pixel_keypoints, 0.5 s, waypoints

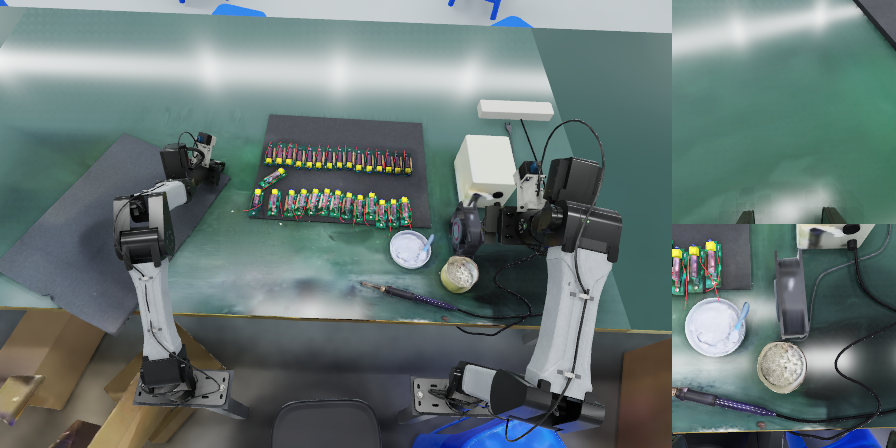R 335 5 770, 0 1 100, 100 5 0, 92. L -358 -180 1203, 29 -41 86, 94 29 -18, 33. Camera 981, 2 -49 -87

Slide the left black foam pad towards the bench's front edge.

R703504500 L342449478375435481357427481
